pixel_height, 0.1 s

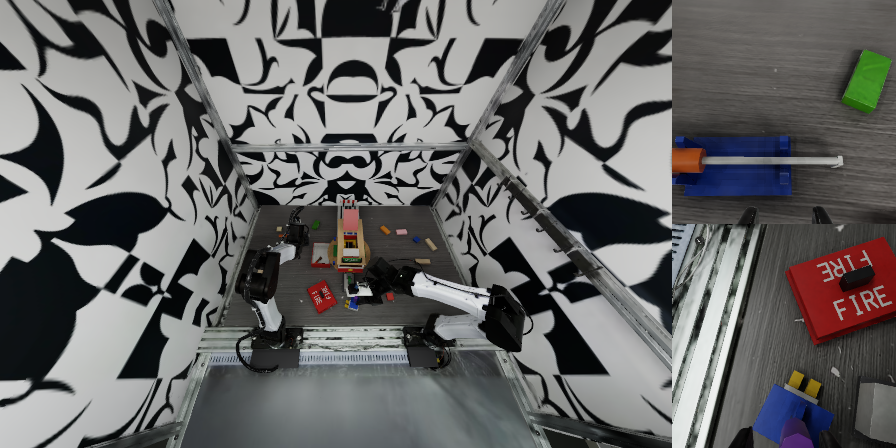R 92 783 238, -62 77 -14, -21 1 98, 32. L -184 829 573, -7 67 74, 100 -1 10, 26. Camera 904, 1 78 62, 100 -1 0

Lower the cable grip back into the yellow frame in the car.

R357297131502509489501 L300236075500500500501
